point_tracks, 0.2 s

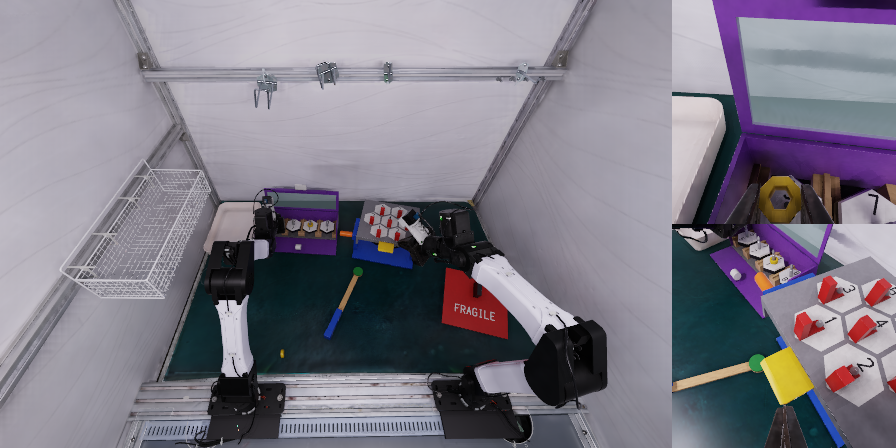R 199 60 822, -61 -2 80, 66 -56 49, 0. L -249 -30 1087, -6 -45 89, 100 -5 4, 22. Camera 887, 0 -66 -75
0: (437.5, 247.3, 0.726)
1: (399.9, 245.9, 0.817)
2: (403.5, 241.8, 0.827)
10: (269.0, 230.5, 0.979)
11: (279.1, 216.2, 1.087)
12: (268.5, 216.7, 1.086)

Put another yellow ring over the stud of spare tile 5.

0: (437.4, 247.3, 0.726)
1: (399.8, 245.8, 0.817)
2: (403.5, 241.8, 0.827)
10: (269.8, 232.3, 0.988)
11: (279.3, 218.5, 1.097)
12: (270.0, 219.0, 1.096)
